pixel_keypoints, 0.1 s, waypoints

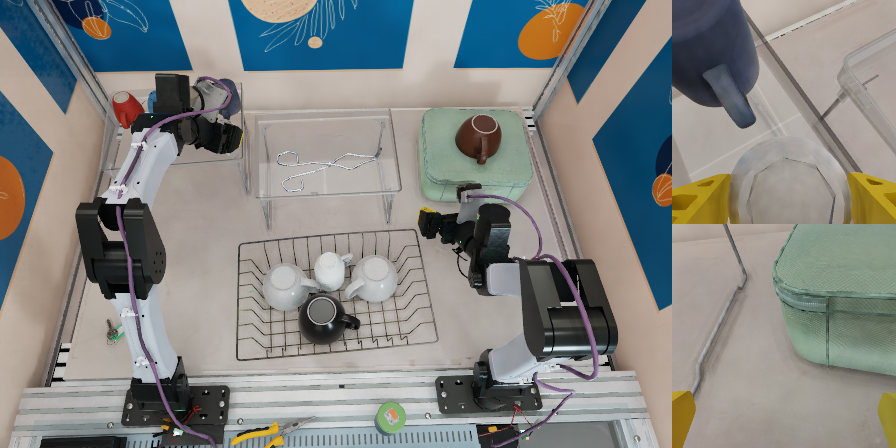R 246 -32 1032, -28 -55 79, 96 -11 26, 93. L -250 -208 1024, 32 -19 93, 89 39 -23, 58. Camera 964, 0 -49 -87

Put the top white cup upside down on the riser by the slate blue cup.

R636524500586483500631475500 L356361497395366502381357493
